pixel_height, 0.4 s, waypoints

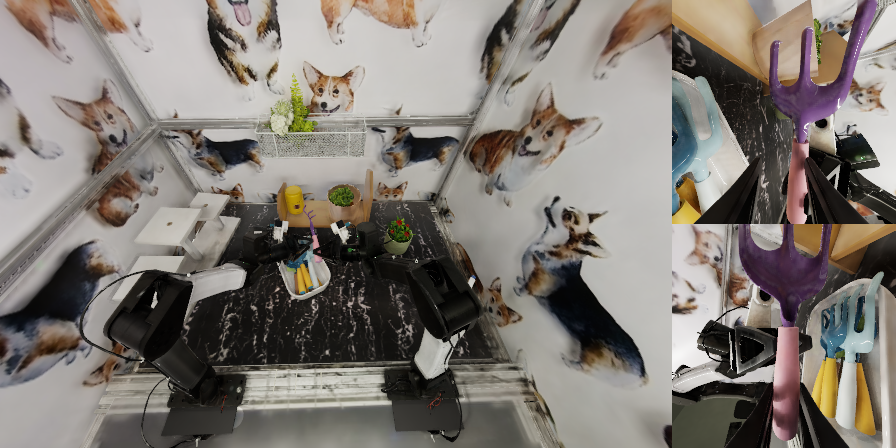R -57 630 405, -97 21 13, 24 94 24, 23. L -97 631 442, 82 28 50, 36 -93 -8, 42. Camera 790, 0 76 65, 100 0 0

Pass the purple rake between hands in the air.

R316255163501494502477 L313242173504503497458
